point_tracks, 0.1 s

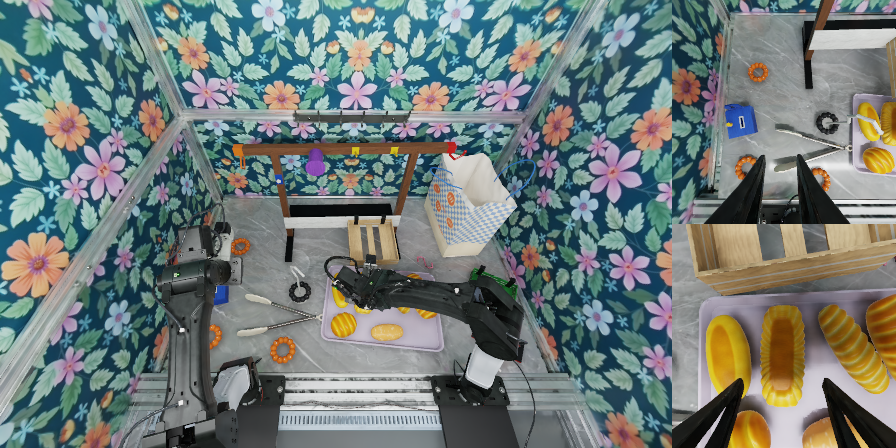R 96 217 880, 6 16 98, 99 12 -8, 84. L -273 117 729, -1 8 100, 100 1 1, 31. Camera 901, 1 -63 -78
0: (368.1, 296.0, 0.762)
1: (349.9, 290.3, 0.884)
2: (382.6, 294.7, 0.876)
10: (212.6, 273.0, 0.610)
11: (242.2, 268.6, 0.730)
12: (222.6, 268.6, 0.729)

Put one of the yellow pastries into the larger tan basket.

0: (368.4, 296.1, 0.764)
1: (350.3, 290.3, 0.886)
2: (383.0, 294.7, 0.877)
10: (212.6, 273.1, 0.610)
11: (241.9, 268.7, 0.730)
12: (222.6, 268.6, 0.729)
